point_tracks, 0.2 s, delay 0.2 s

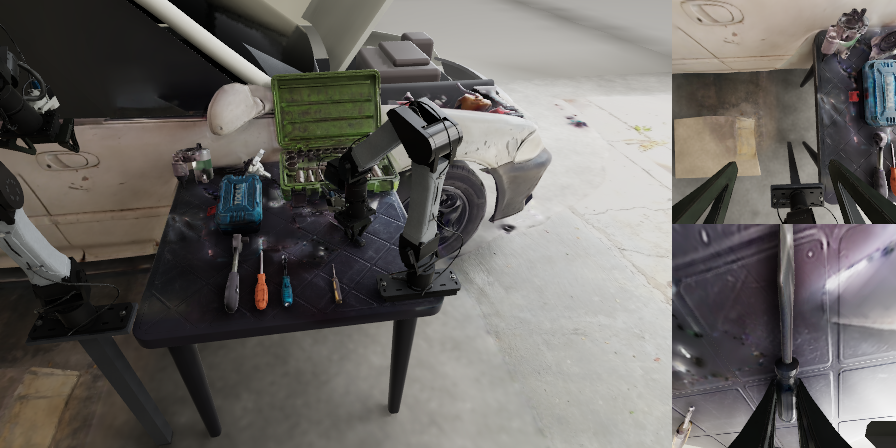R 52 37 1079, 0 78 62, 77 -40 50, 20. L -649 -173 871, -5 42 90, 99 -8 9, 92. Camera 730, 0 -77 -64
0: (355.6, 202.6, 1.004)
1: (349.1, 240.1, 1.069)
2: (359.5, 234.2, 1.089)
10: (16.9, 112.9, 0.763)
11: (79.9, 147.4, 0.876)
12: (28.3, 150.3, 0.866)

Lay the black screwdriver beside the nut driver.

0: (354.2, 195.2, 0.994)
1: (350.3, 231.7, 1.064)
2: (355.6, 228.8, 1.074)
10: (16.9, 113.0, 0.763)
11: (79.8, 147.3, 0.876)
12: (28.2, 150.3, 0.866)
